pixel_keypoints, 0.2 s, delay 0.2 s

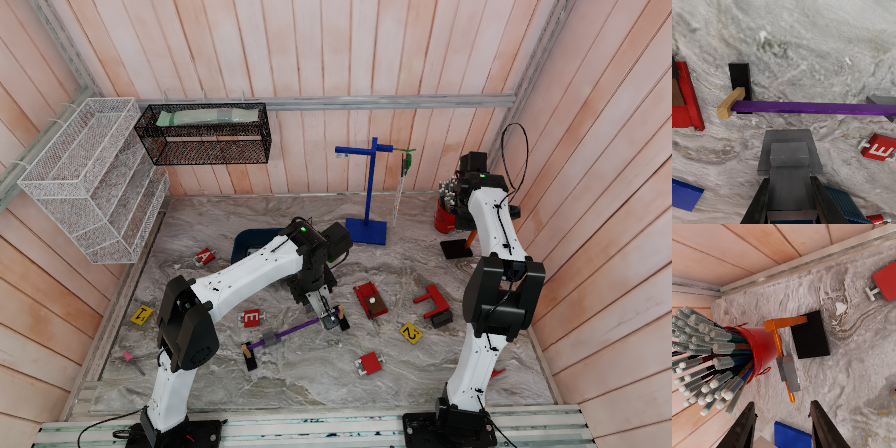R 361 -14 914, 32 26 91, -12 97 -23, 38. L -55 182 828, 0 60 80, -89 36 -27, 28. Camera 893, 0 -64 -77

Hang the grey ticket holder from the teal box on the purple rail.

R633472500631475501631510499 L478585509473624507488615504
